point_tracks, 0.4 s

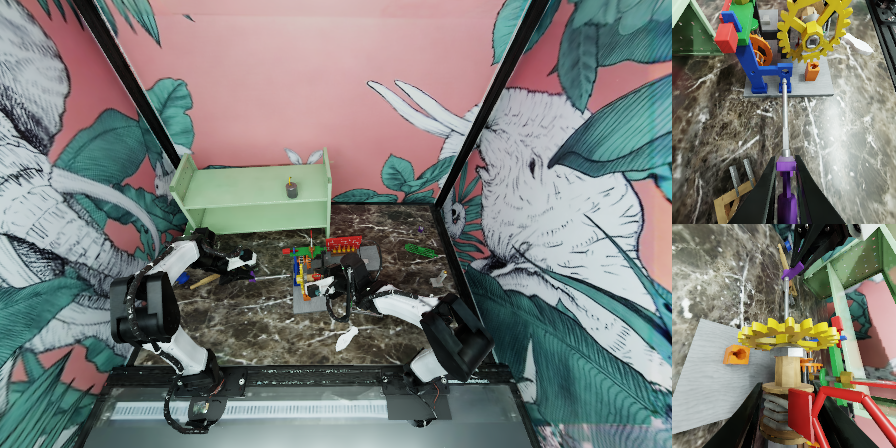R -63 182 846, -78 -1 63, -7 -99 -10, 48. L -296 174 859, 68 40 61, 11 77 -63, 17. Camera 891, 2 -63 -77
0: (345.9, 283.0, 0.770)
1: (318.4, 287.2, 0.849)
2: (316.8, 267.8, 0.842)
10: (216.3, 264.1, 0.785)
11: (249.7, 279.4, 0.847)
12: (250.8, 269.7, 0.871)

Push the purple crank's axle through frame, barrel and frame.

0: (344.9, 281.7, 0.784)
1: (317.4, 280.0, 0.860)
2: (316.8, 273.0, 0.858)
10: (216.3, 264.1, 0.785)
11: (250.0, 277.0, 0.853)
12: (250.6, 271.8, 0.865)
